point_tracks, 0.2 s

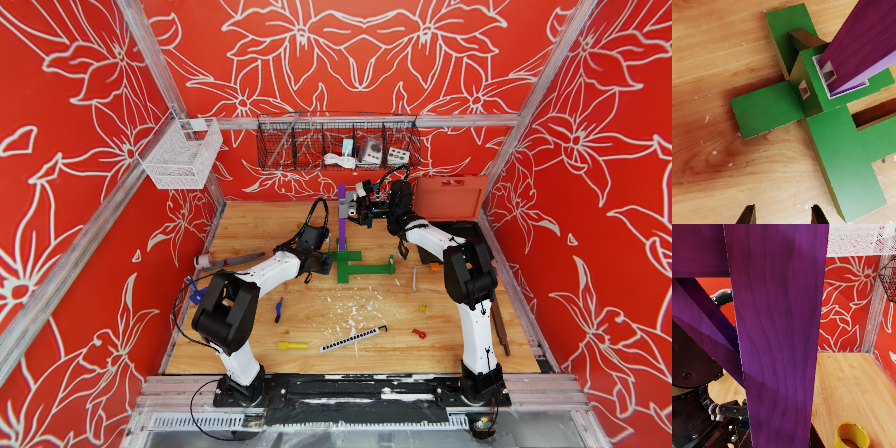R 20 -39 853, -100 4 -1, -4 -75 66, 22. L -43 137 946, 27 19 94, 93 19 -30, 31. Camera 881, -1 -65 -76
0: (380.5, 210.0, 0.854)
1: (342.8, 216.4, 0.839)
2: (342.1, 206.7, 0.867)
10: (311.5, 261.0, 0.833)
11: (330.5, 265.0, 0.938)
12: (317.0, 261.6, 0.954)

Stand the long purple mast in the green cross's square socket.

0: (381.0, 210.0, 0.851)
1: (343.0, 215.9, 0.838)
2: (342.4, 207.1, 0.863)
10: (311.5, 261.0, 0.833)
11: (330.5, 265.0, 0.939)
12: (317.0, 261.6, 0.954)
